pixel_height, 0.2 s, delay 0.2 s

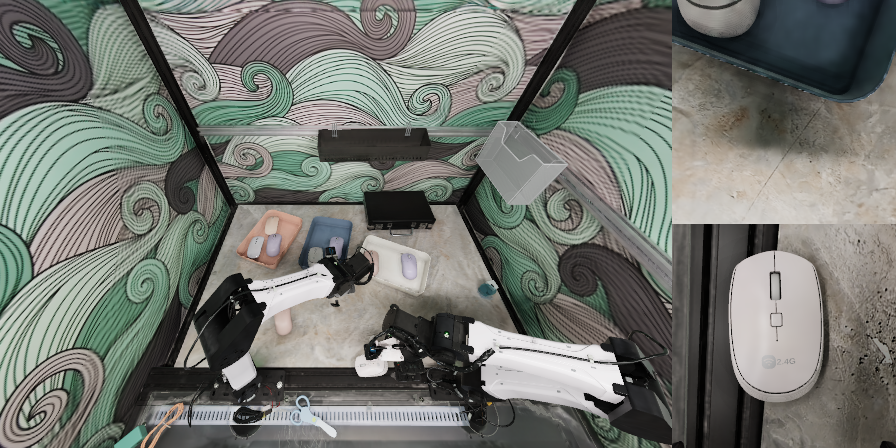R 152 707 118, -30 95 -4, -9 1 100, 82. L -14 702 332, -11 89 44, 99 4 17, 78. Camera 796, 0 76 65, 100 0 0

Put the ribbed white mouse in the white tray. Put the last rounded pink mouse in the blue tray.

R389357099500497503501 L316294103506487497502
